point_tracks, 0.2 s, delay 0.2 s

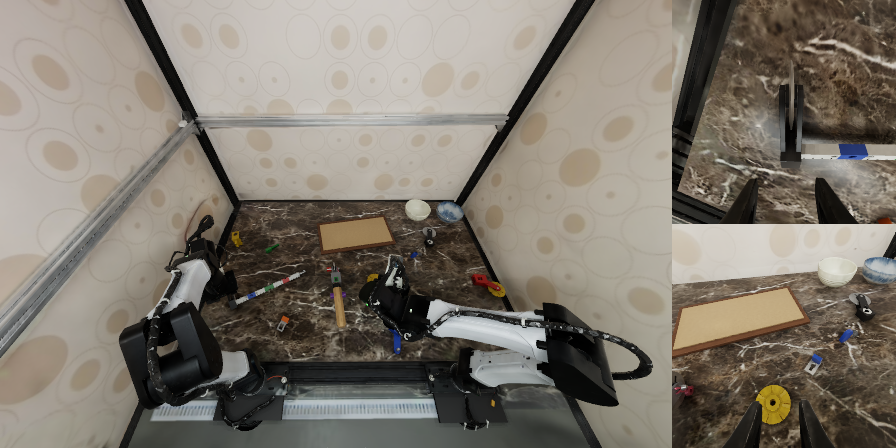R 165 161 705, 11 -41 91, 99 13 -6, 25. L -368 235 727, -13 58 81, 88 -31 36, 42. Camera 799, 0 -63 -77
0: (391.6, 300.6, 0.596)
1: (380.0, 272.7, 0.706)
2: (394.1, 274.7, 0.704)
10: (214.1, 281.4, 0.631)
11: (235.4, 290.6, 0.739)
12: (215.6, 298.6, 0.716)

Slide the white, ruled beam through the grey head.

0: (391.5, 300.6, 0.596)
1: (380.0, 272.7, 0.706)
2: (394.0, 274.7, 0.704)
10: (215.9, 282.7, 0.648)
11: (237.9, 290.1, 0.758)
12: (219.1, 298.1, 0.738)
